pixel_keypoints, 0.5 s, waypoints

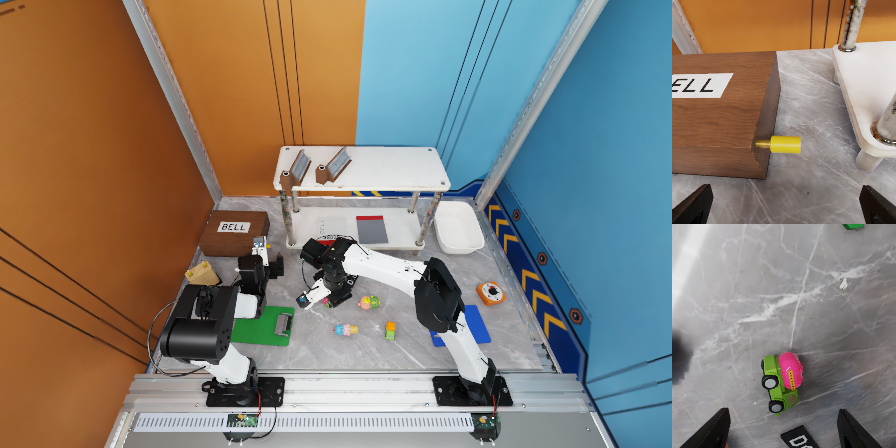R -16 223 869, -9 61 79, -56 -69 46, 70. L -244 107 937, -9 -46 88, 99 2 11, 96. Camera 863, 1 -65 -76

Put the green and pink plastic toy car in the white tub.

R497586527501625529487594521 L423580500
